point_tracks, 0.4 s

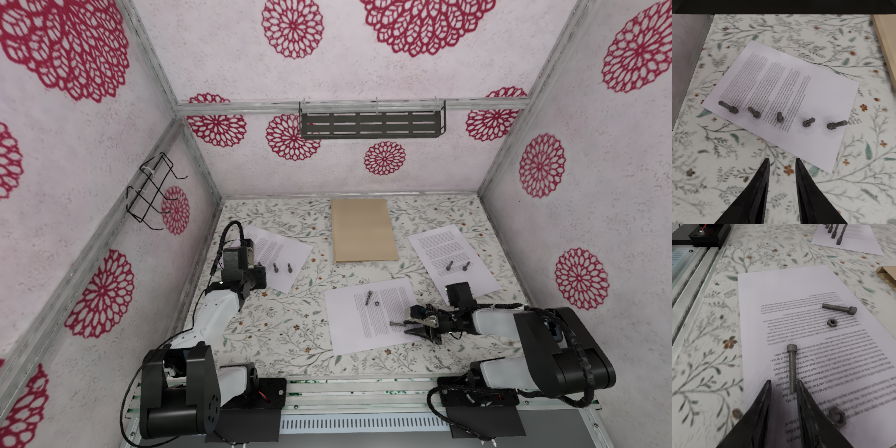R 219 315 853, -80 30 52, 10 -78 61, 27. L -256 156 886, -3 -2 100, 100 -7 3, 28. Camera 880, -1 -63 -77
0: (447.4, 322.4, 0.791)
1: (408.3, 335.1, 0.838)
2: (407.4, 319.5, 0.867)
10: (243.9, 281.4, 0.766)
11: (262.8, 272.5, 0.887)
12: (247.7, 273.6, 0.885)

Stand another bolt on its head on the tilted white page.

0: (445.4, 319.2, 0.800)
1: (407.0, 332.4, 0.847)
2: (406.1, 317.0, 0.877)
